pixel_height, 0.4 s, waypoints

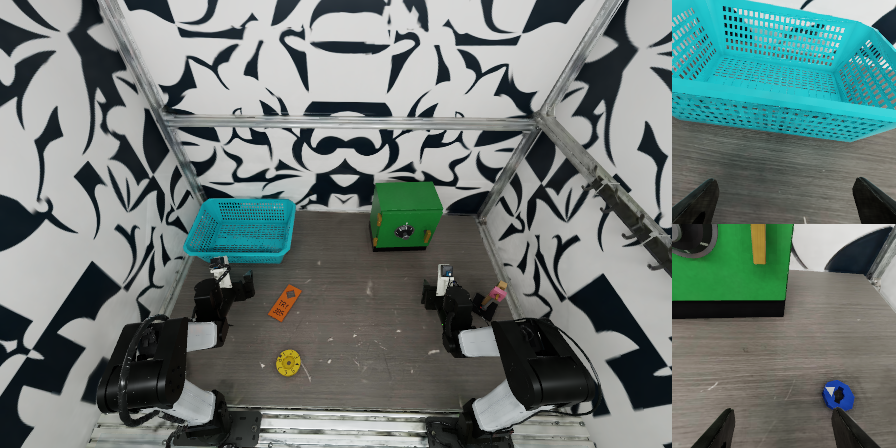R 331 801 437, 9 43 90, 99 -8 -6, 68. L -306 782 451, 1 40 92, 99 -14 5, 94. Camera 873, 1 76 65, 100 -1 0

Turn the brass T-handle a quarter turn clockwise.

R433256131538486507477
